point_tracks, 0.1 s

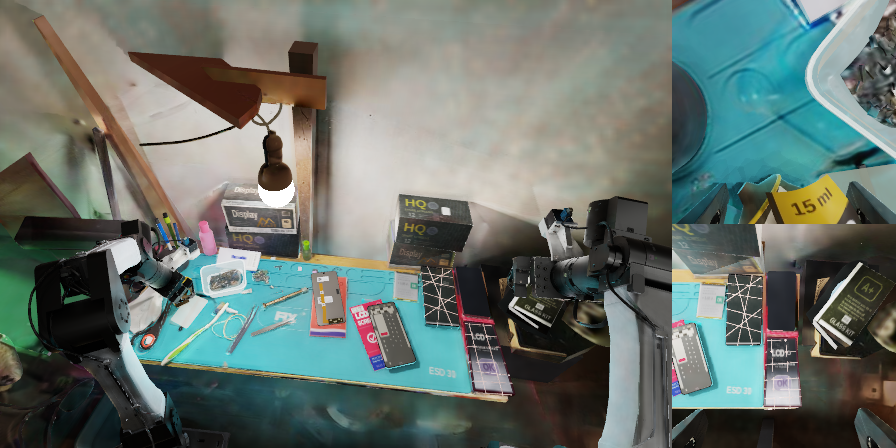R 369 106 644, 3 23 97, 100 7 -4, 95. L -412 169 937, 15 45 88, 84 42 -36, 77. Camera 846, 3 -67 -74
0: (581.3, 276.9, 0.527)
1: (506.5, 279.9, 0.646)
2: (570.7, 284.8, 0.642)
10: (153.0, 272.7, 0.831)
11: (193.3, 296.5, 0.919)
12: (168.4, 278.8, 0.954)

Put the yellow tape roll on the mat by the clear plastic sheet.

0: (581.3, 276.9, 0.527)
1: (506.5, 279.9, 0.646)
2: (570.7, 284.8, 0.641)
10: (153.1, 272.1, 0.830)
11: (193.7, 295.7, 0.919)
12: (168.8, 278.1, 0.954)
